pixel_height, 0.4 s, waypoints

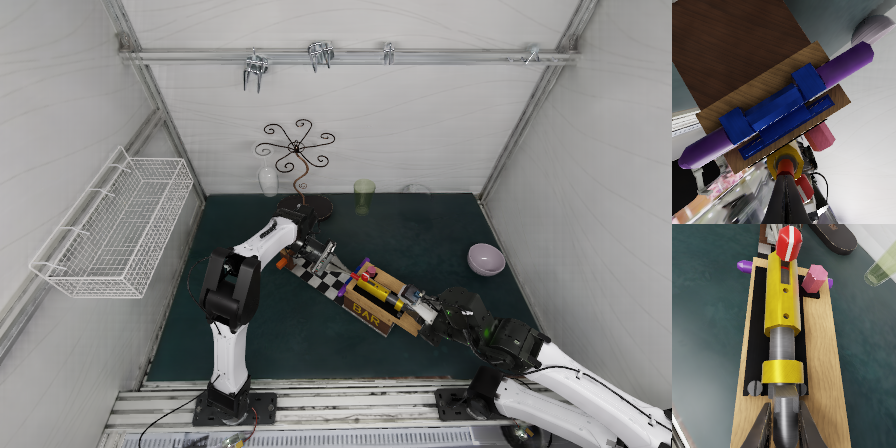R 201 709 319, -46 67 58, 57 -27 77, 18. L 37 717 435, 85 43 -32, 52 -53 67, 0. Camera 887, 1 76 65, 100 -1 0

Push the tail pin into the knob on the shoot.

R413310179499501499496 L340267171500498502500
